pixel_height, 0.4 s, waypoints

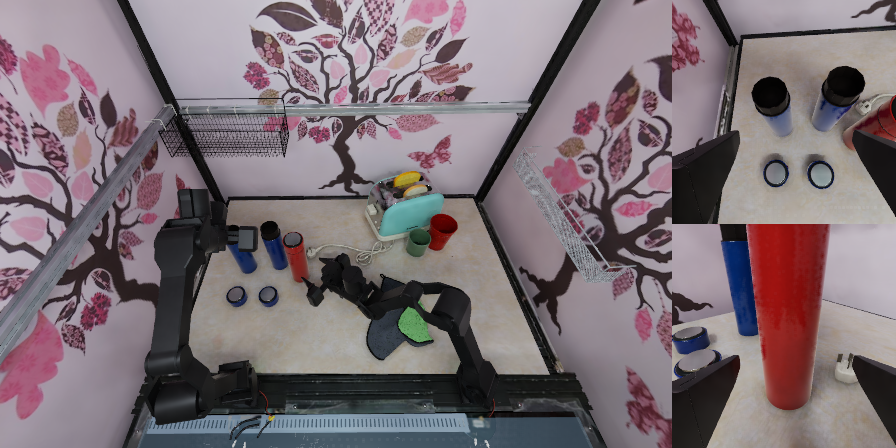R -87 784 448, -79 19 59, 60 1 80, 86. L -296 572 427, -8 77 63, 100 9 2, 85. Camera 881, -1 77 63, 100 1 0

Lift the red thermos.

R313270097 L254256301499566530501
